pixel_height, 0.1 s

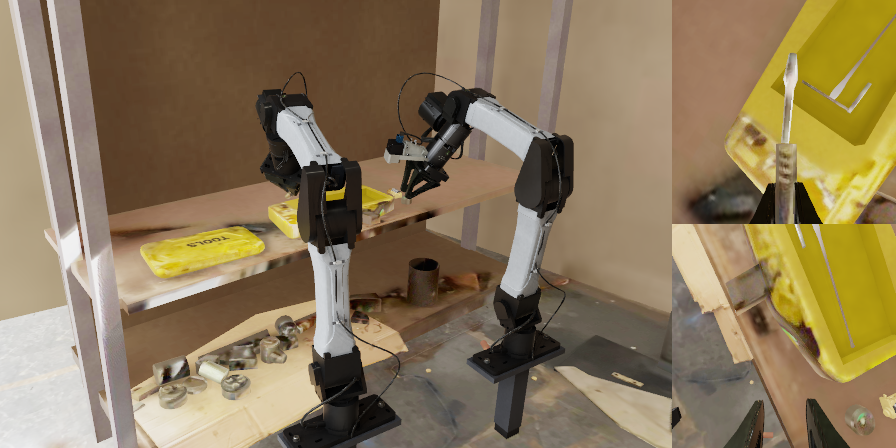R 165 431 1280, -56 82 8, -22 -24 95, 29. L -92 409 1221, 7 81 58, 91 18 -36, 13. Camera 932, 0 37 93, 100 0 0

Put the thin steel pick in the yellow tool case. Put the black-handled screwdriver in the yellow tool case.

R430210463485525506506 L321183522509546509495
